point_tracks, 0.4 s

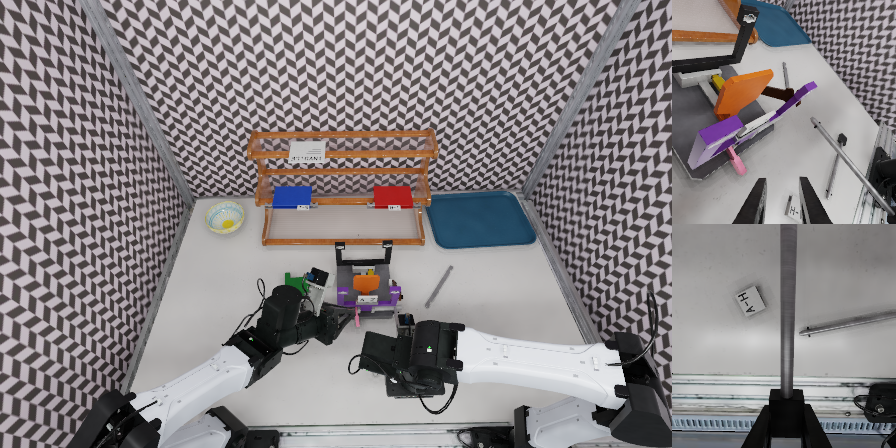R 142 320 702, 3 54 84, 100 -4 -1, 21. L 22 199 785, 79 -9 61, 61 11 -78, 25. Camera 875, -2 -63 -77
0: (416.9, 372.7, 0.601)
1: (396.7, 383.8, 0.702)
2: (417.4, 383.1, 0.702)
10: (300.4, 327.0, 0.713)
11: (352.4, 315.6, 0.768)
12: (339.8, 309.5, 0.803)

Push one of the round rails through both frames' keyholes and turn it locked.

0: (420.0, 367.0, 0.601)
1: (403.4, 374.8, 0.706)
2: (413.3, 374.5, 0.706)
10: (300.4, 327.0, 0.713)
11: (352.4, 315.5, 0.768)
12: (339.8, 309.5, 0.803)
